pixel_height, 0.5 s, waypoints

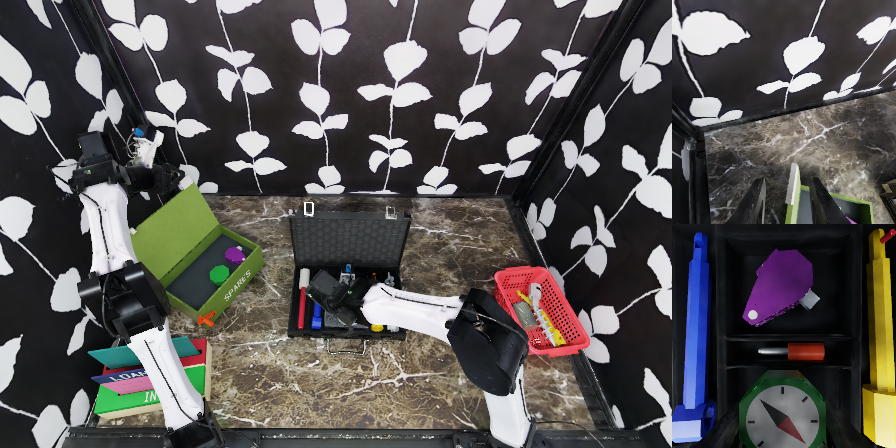R 33 844 405, -2 91 41, 100 3 -3, 50. L -393 609 661, 36 55 76, 93 -17 -32, 32. Camera 893, 1 77 64, 100 -1 0

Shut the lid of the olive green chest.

R348315046499500497459 L174174286500500500499
